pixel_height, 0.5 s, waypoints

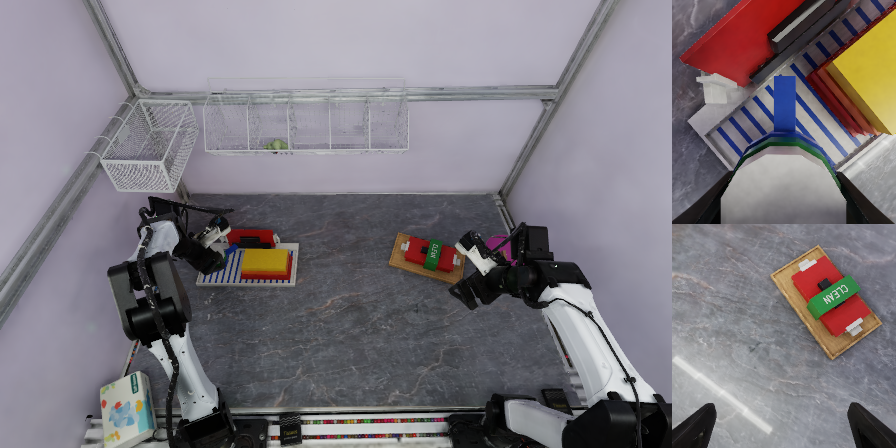R 320 708 412, -33 82 46, 81 0 59, 94. L -346 821 546, 26 91 32, 76 2 -65, 70. Camera 894, 1 77 64, 100 -1 0

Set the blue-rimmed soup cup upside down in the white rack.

R467280186500500501501 L215261058504500499489
